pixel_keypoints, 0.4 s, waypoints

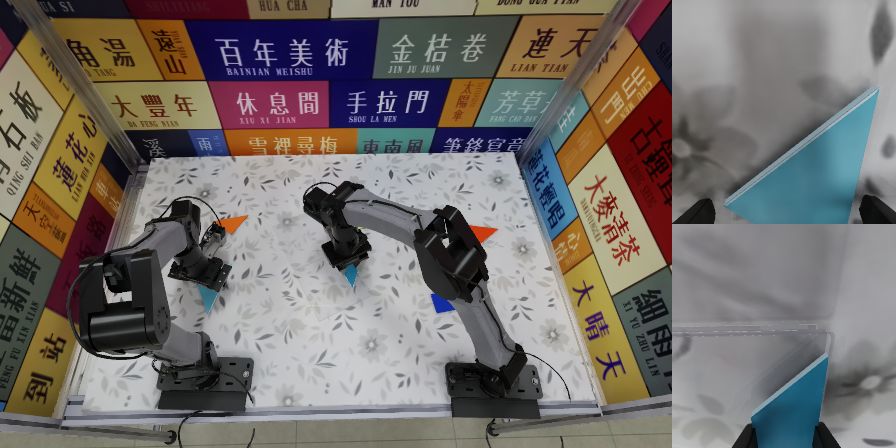R 31 106 959, 7 61 79, 89 -39 22, 33. L -316 139 948, -1 51 86, 96 26 -14, 84. Camera 906, 1 -51 -86

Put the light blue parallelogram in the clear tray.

R509517506503565507519554505 L357553500392594499352575501
